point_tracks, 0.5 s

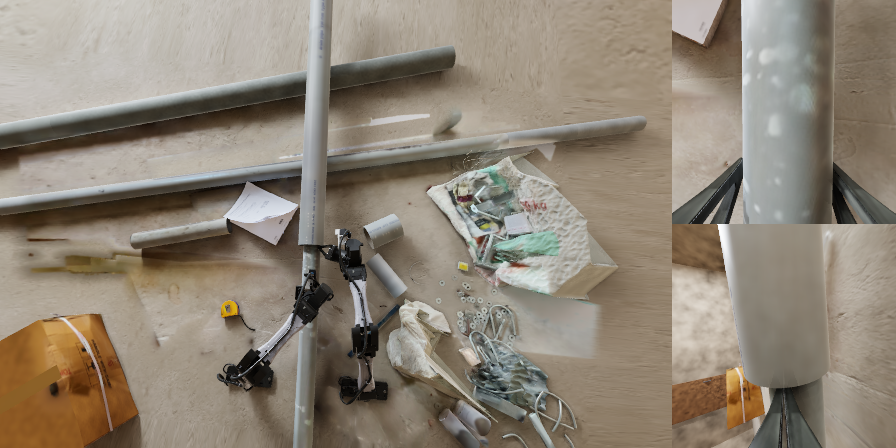R -67 105 1341, -82 -30 48, 42 25 87, 0. L -114 276 1339, -10 -24 96, 99 5 12, 77. Camera 1459, 0 -23 -97
0: (343.7, 257.5, 1.283)
1: (319.6, 247.5, 1.332)
2: (321.8, 248.3, 1.349)
10: (310.4, 300.5, 1.223)
11: (320.9, 287.5, 1.345)
12: (298.6, 286.9, 1.333)

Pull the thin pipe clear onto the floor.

0: (343.7, 257.5, 1.283)
1: (319.7, 247.5, 1.332)
2: (321.8, 248.3, 1.349)
10: (308.4, 327.4, 1.186)
11: (315.1, 310.8, 1.304)
12: (301.7, 311.4, 1.299)
